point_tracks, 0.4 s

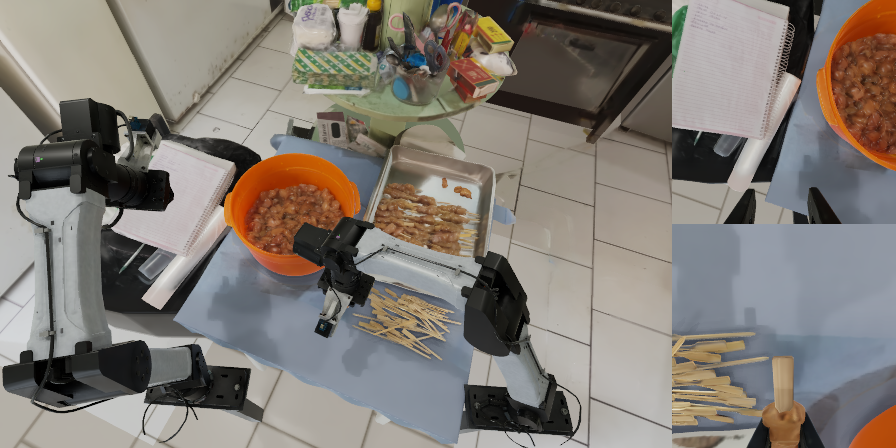R 23 165 809, 3 55 83, -90 -35 26, 17. L -325 -53 675, 0 6 100, 100 7 -1, 34. Camera 853, 1 -53 -85
0: (345.7, 274.9, 0.709)
1: (354.0, 301.9, 0.804)
2: (338.6, 295.1, 0.814)
10: (121.6, 184.7, 0.555)
11: (174.2, 196.5, 0.675)
12: (145.3, 194.5, 0.675)

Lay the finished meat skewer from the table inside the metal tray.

0: (358.9, 263.0, 0.683)
1: (362.2, 293.3, 0.778)
2: (351.8, 283.2, 0.790)
10: (121.6, 184.7, 0.555)
11: (174.0, 196.5, 0.675)
12: (145.5, 194.6, 0.675)
